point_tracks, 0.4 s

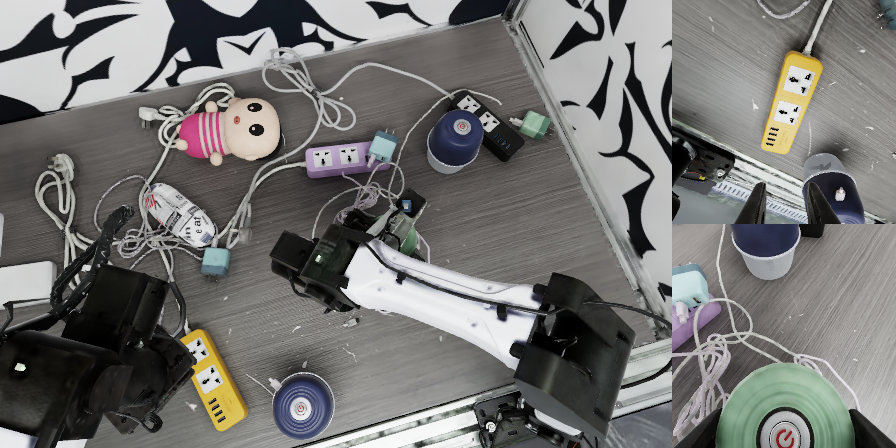R 88 22 698, 45 -30 84, 77 60 -19, 79. L -211 197 563, 1 34 94, 65 -72 25, 28. Camera 772, 1 -31 -95
0: (361.3, 266.9, 0.597)
1: (366.7, 219.2, 0.708)
2: (416.7, 257.4, 0.688)
10: (127.8, 377.1, 0.450)
11: (184.6, 363.1, 0.569)
12: (156.9, 393.0, 0.557)

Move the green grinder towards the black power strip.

0: (361.2, 266.9, 0.595)
1: (376.4, 227.3, 0.703)
2: (406.4, 249.6, 0.690)
10: (127.8, 377.2, 0.450)
11: (184.7, 363.1, 0.569)
12: (156.8, 393.1, 0.557)
